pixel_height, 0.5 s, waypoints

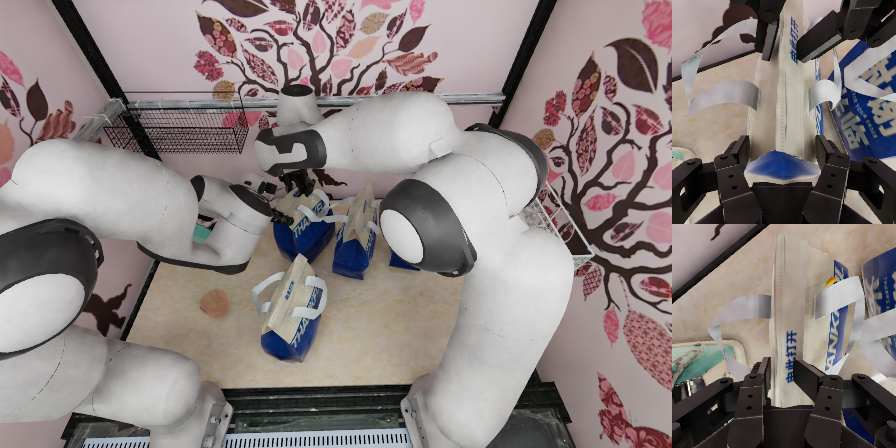R -135 620 662, -14 99 9, 85 17 -50, 24. L -173 668 596, 36 80 49, 87 -11 -48, 58. Camera 881, -1 76 65, 100 1 0

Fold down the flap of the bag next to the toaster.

R292184298502498504500 L281219211499500500460
